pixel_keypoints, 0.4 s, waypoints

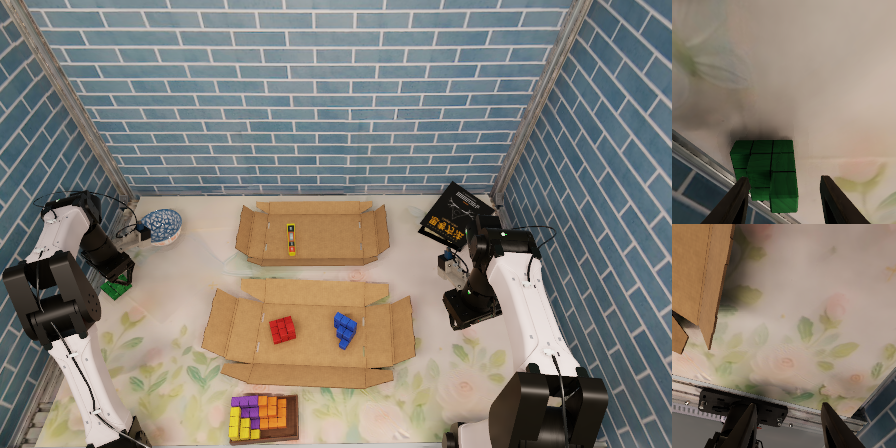R 257 194 784, -1 65 76, 94 -26 24, 44. L -541 131 986, 0 65 76, 82 44 -37, 51. Camera 895, 0 -64 -77

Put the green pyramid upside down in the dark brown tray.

R645597500615651501640637499 L264534500293586502279569497
